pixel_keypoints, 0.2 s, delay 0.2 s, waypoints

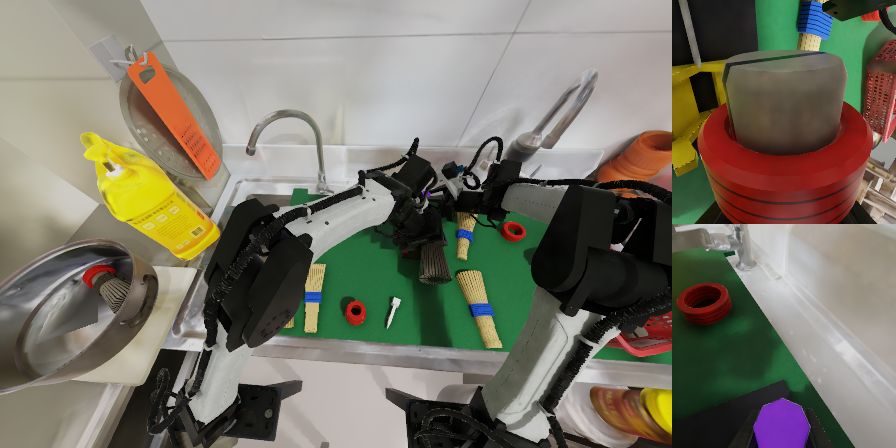R 259 -76 637, -75 -17 64, 54 -71 45, 26. L 230 48 522, 71 50 51, 69 -30 -66, 53. Camera 556, -3 -56 -83

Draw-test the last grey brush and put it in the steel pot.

R634468500587465509589458491 L565501533598534557586539503
